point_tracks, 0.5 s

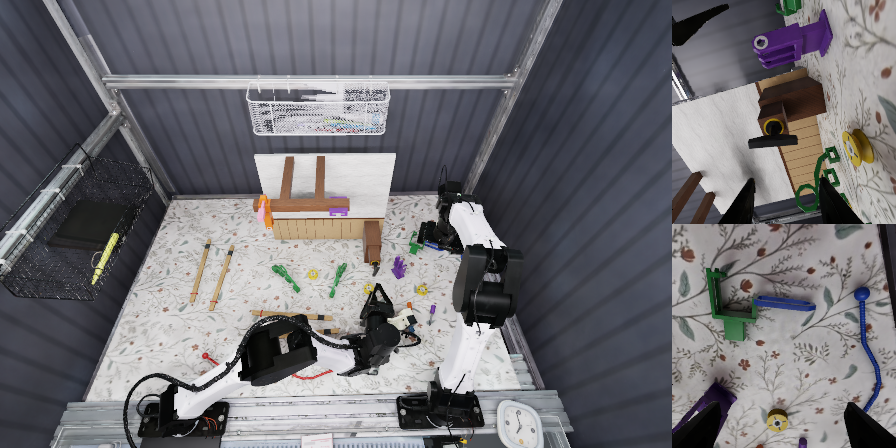R 309 71 960, 8 47 88, 94 25 -22, 85. L 113 194 903, 5 -73 68, -27 65 71, 41. Camera 891, 0 -64 -77
0: (446.1, 229.1, 0.855)
1: (419.9, 242.6, 0.971)
2: (454.6, 251.7, 0.949)
10: (376.9, 331.8, 0.821)
11: (371.8, 296.7, 0.925)
12: (379.4, 286.2, 0.881)

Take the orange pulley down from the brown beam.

0: (446.1, 229.1, 0.855)
1: (419.9, 242.7, 0.971)
2: (454.5, 251.7, 0.949)
10: (329.8, 312.5, 0.758)
11: (346.7, 291.3, 0.871)
12: (345.1, 273.4, 0.843)
